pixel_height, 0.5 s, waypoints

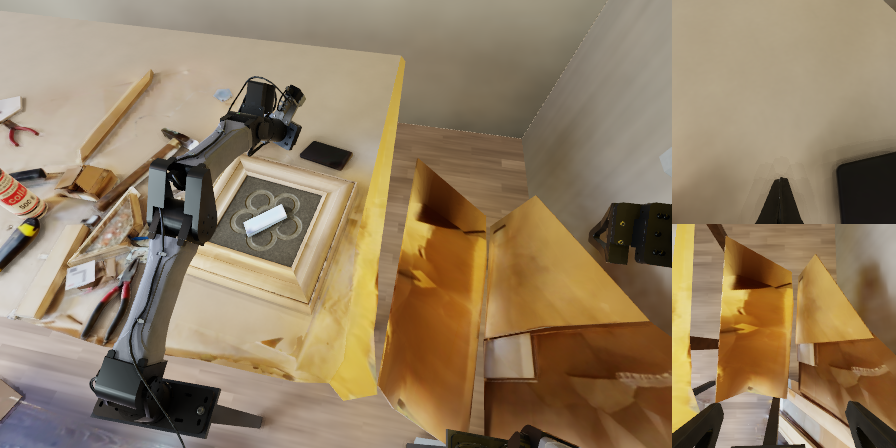R 382 388 213, 11 87 48, 98 -2 -18, 92. L -111 686 714, 41 67 62, 82 2 -57, 0. Camera 715, 0 85 52, 100 0 0

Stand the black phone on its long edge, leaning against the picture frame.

R637240327 L301143007494506500500
